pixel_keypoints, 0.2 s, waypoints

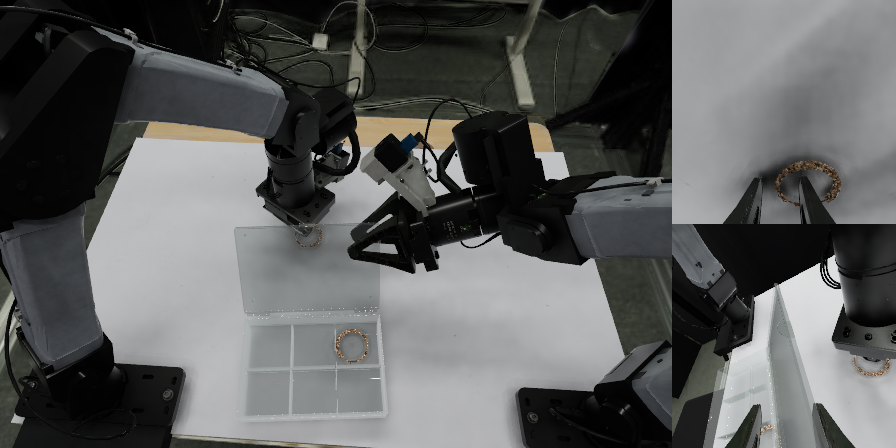R 29 23 514, -91 26 31, 15 -51 85, 37. L -58 3 670, 1 55 84, 80 50 -34, 28. Camera 579, -2 -54 -84

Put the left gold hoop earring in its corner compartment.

R620489499521547502524511495 L457433503468508510459499496
